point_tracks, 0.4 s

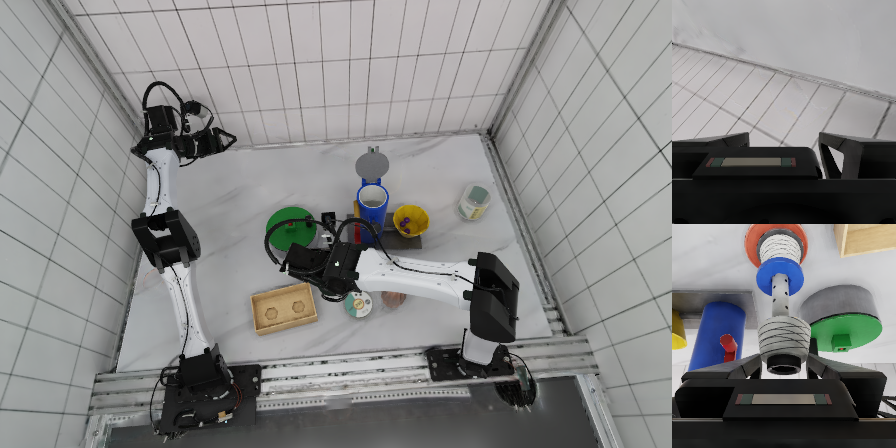R -14 73 850, -4 -18 98, -100 7 -3, 43. L -321 -240 1035, 59 -27 76, -78 5 62, 66. Camera 933, -2 -50 -86
0: (331.3, 270.2, 0.732)
1: (343.2, 253.8, 0.851)
2: (317.1, 255.6, 0.850)
10: (188.3, 145.8, 0.944)
11: (217.1, 144.1, 1.062)
12: (234.6, 138.5, 1.008)

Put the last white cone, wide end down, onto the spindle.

0: (331.4, 273.6, 0.752)
1: (342.1, 258.1, 0.871)
2: (318.7, 259.7, 0.870)
10: (188.6, 146.2, 0.946)
11: (217.5, 144.7, 1.064)
12: (234.8, 139.0, 1.010)
